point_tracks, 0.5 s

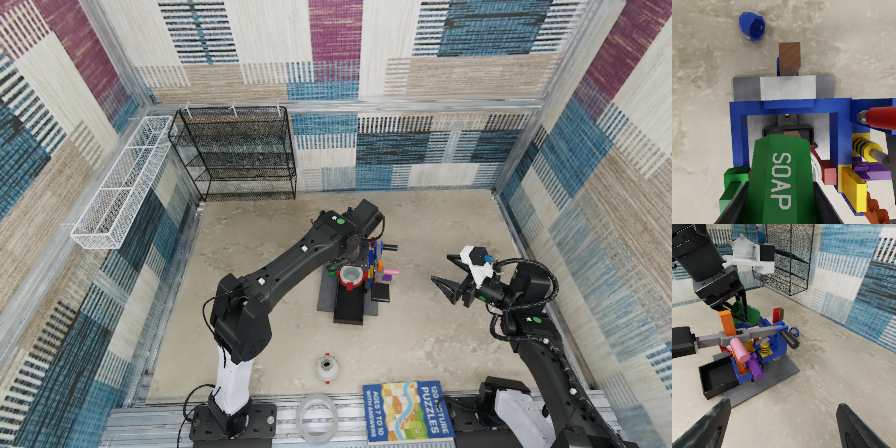R 263 110 786, -74 -36 56, 65 -60 46, 73. L 35 89 868, 8 27 96, 99 11 -11, 38. Camera 915, -2 -62 -79
0: (494.0, 292.7, 0.718)
1: (434.2, 282.0, 0.764)
2: (453.1, 256.5, 0.808)
10: (347.2, 248.2, 0.753)
11: (359.7, 258.5, 0.865)
12: (338.5, 255.9, 0.871)

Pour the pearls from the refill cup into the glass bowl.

0: (494.0, 292.8, 0.718)
1: (434.2, 282.0, 0.765)
2: (453.1, 256.6, 0.808)
10: (350.3, 246.8, 0.759)
11: (356.3, 252.3, 0.875)
12: (349.0, 251.4, 0.877)
